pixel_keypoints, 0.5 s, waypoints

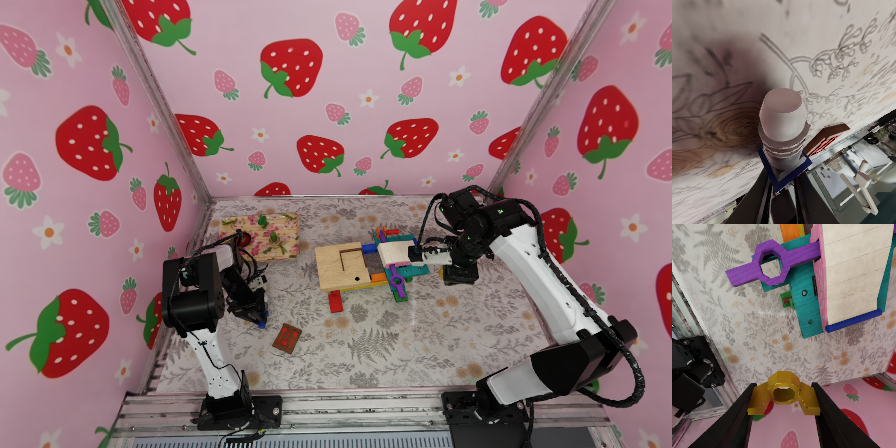R 278 118 737, -3 53 85, 12 -84 53, 57. L -224 286 886, 42 82 39, 90 -30 -32, 21. Camera 893, 0 -63 -78

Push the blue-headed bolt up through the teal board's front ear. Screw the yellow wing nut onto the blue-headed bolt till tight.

R613522530599567540592548509 L404599500428641504423644496
